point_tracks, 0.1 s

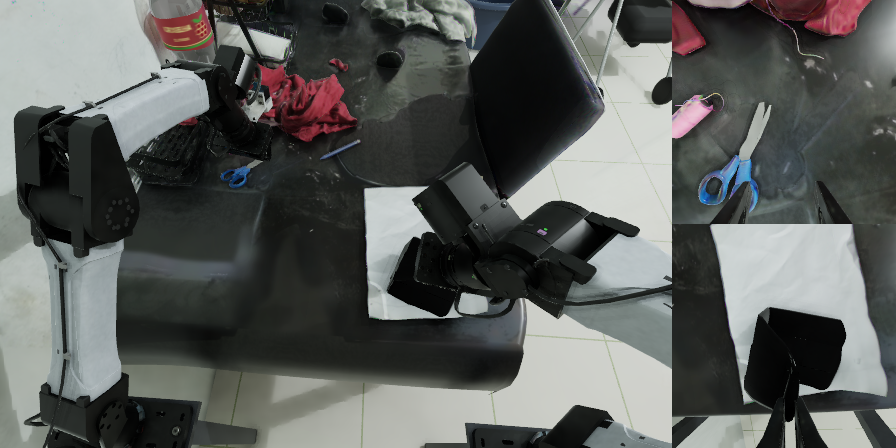R 154 63 522, -3 14 99, 97 23 0, 9. L -170 -152 753, 14 25 96, 95 26 -20, 45. Camera 615, -3 -53 -84
0: (470.5, 263.3, 0.404)
1: (428.3, 263.4, 0.522)
2: (446.9, 267.7, 0.522)
10: (235.0, 125.4, 0.638)
11: (271.5, 157.3, 0.747)
12: (244.5, 150.9, 0.760)

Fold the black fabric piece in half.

0: (491.7, 265.4, 0.417)
1: (430.6, 263.0, 0.529)
2: (441.8, 266.3, 0.534)
10: (235.0, 125.4, 0.638)
11: (271.6, 157.4, 0.747)
12: (244.4, 150.9, 0.760)
